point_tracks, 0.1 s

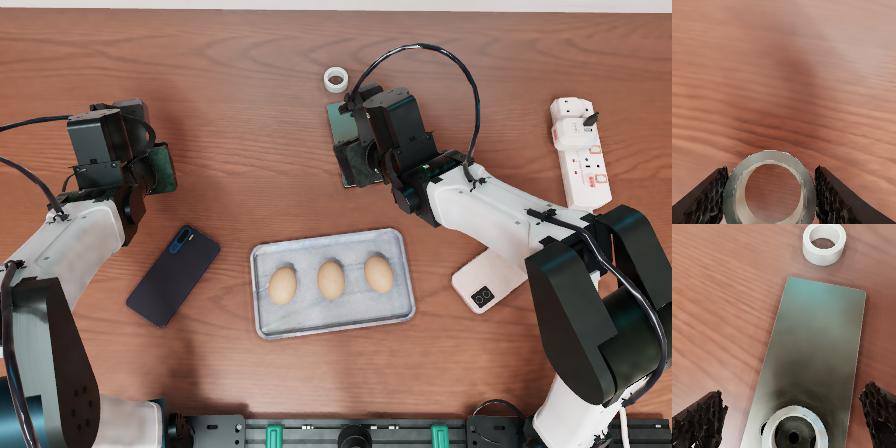R 39 -129 792, -33 -34 88, 88 -44 16, 71. L -293 -101 776, -12 -37 92, 99 -15 6, 43. Camera 785, 1 -32 -95
0: (393.0, 159.8, 0.686)
1: (335.0, 154.7, 0.785)
2: (385.4, 130.6, 0.799)
10: (126.3, 181.8, 0.665)
11: (167.8, 156.2, 0.778)
12: (126.5, 161.8, 0.774)

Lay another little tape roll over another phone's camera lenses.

0: (391.5, 139.8, 0.674)
1: (332.0, 134.9, 0.771)
2: (383.8, 111.0, 0.786)
10: (127.3, 194.7, 0.646)
11: (169.0, 164.9, 0.757)
12: (130.4, 169.0, 0.753)
